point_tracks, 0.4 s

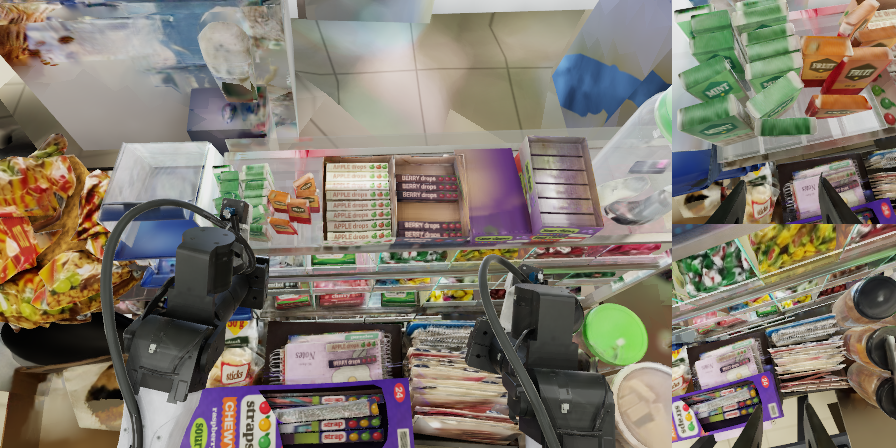R 226 163 703, 3 -3 100, 97 26 -2, 27. L -135 51 717, 12 -32 94, 99 14 -8, 49. Camera 1132, -1 -41 -91
0: (518.2, 361.0, 0.584)
1: (474.2, 330.7, 0.704)
2: (505.2, 339.1, 0.703)
10: (218.4, 294.6, 0.605)
11: (268.7, 261.7, 0.715)
12: (224.3, 254.8, 0.720)

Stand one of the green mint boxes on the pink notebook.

0: (549.9, 361.2, 0.550)
1: (494.7, 329.5, 0.669)
2: (528.0, 328.3, 0.669)
10: (219.3, 291.8, 0.600)
11: (269.2, 257.1, 0.710)
12: (224.9, 250.6, 0.715)
